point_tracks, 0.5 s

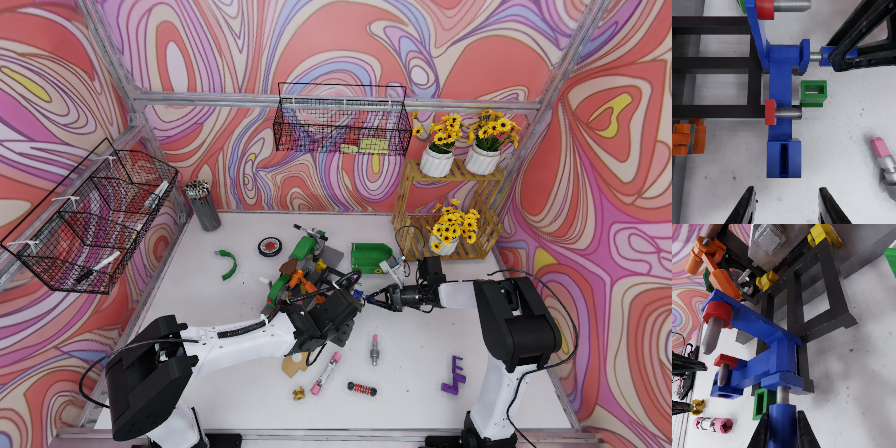R 102 215 850, -94 15 30, 31 5 95, 15. L 7 250 774, 26 17 95, 88 36 -31, 37. Camera 818, 2 -70 -72
0: (414.4, 295.4, 0.814)
1: (370.5, 300.0, 0.833)
2: (372.9, 297.7, 0.866)
10: (325.1, 327.1, 0.660)
11: (348.5, 324.8, 0.765)
12: (329.4, 314.8, 0.783)

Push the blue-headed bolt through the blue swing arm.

0: (409.9, 293.4, 0.817)
1: (366.8, 297.3, 0.844)
2: (368.2, 296.0, 0.863)
10: (325.0, 327.1, 0.660)
11: (348.7, 324.9, 0.765)
12: (329.1, 314.7, 0.783)
